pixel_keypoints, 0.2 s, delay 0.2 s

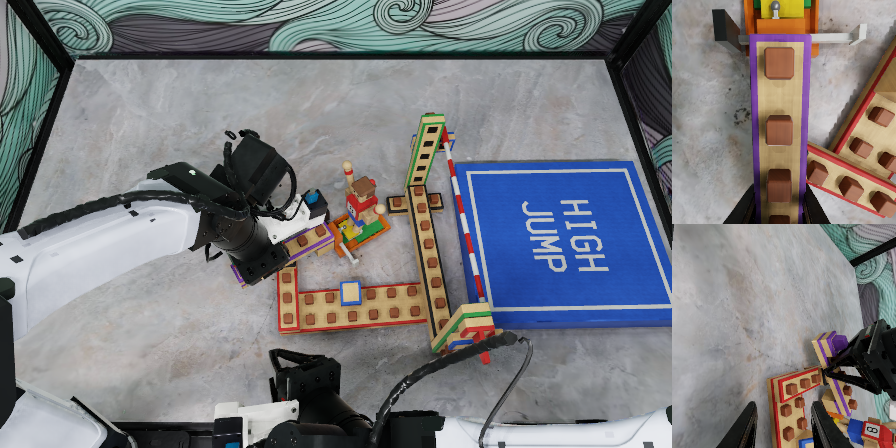R -74 184 592, -58 -27 77, 4 -95 -30, 40. L -96 52 707, 21 32 92, 51 77 -39, 31. Camera 717, 0 -45 -89

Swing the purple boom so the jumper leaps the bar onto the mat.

R496801500442748501442684499 L404503509439565504436532499
